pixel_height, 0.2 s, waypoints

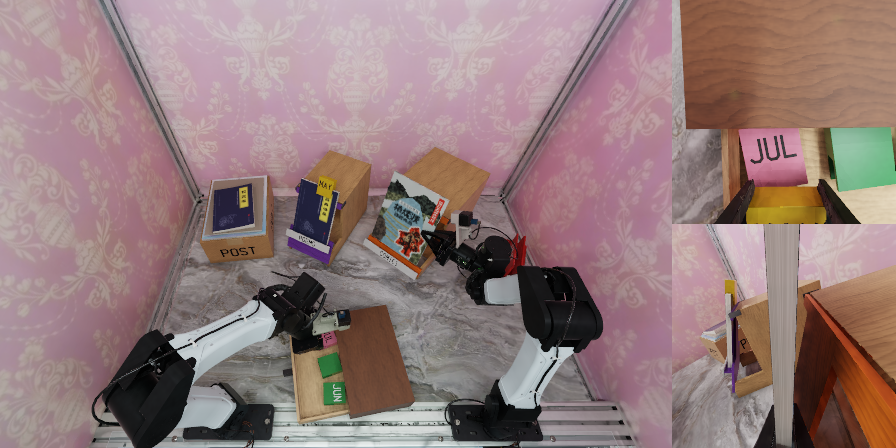R 252 714 554, -75 1 66, 63 31 71, 6. L -46 828 301, 35 93 7, 17 1 -98, 46. Camera 885, 0 77 63, 100 0 0

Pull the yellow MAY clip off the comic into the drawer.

R426233170500500500494 L317340057499500501454
